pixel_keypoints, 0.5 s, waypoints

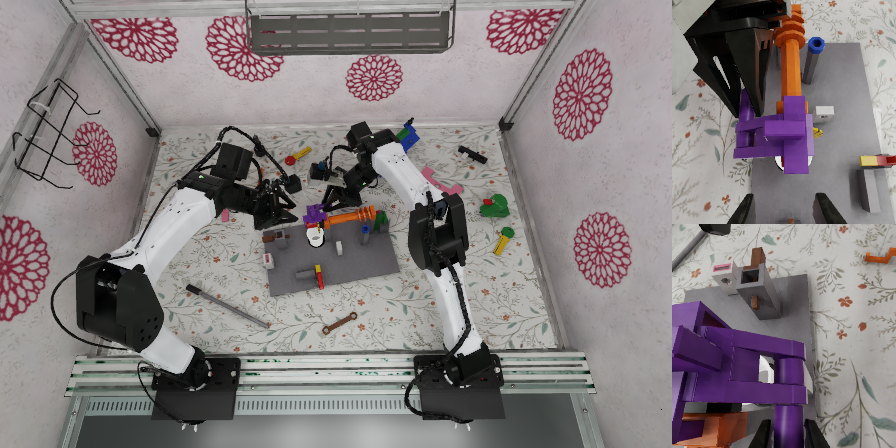R -26 -50 901, -69 53 50, -18 -78 60, 15. L -105 -28 827, 70 19 69, 19 88 -43, 34. Camera 905, -2 -44 -90

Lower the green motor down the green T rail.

R523429498492482493489460503 L379463442429494456420465466
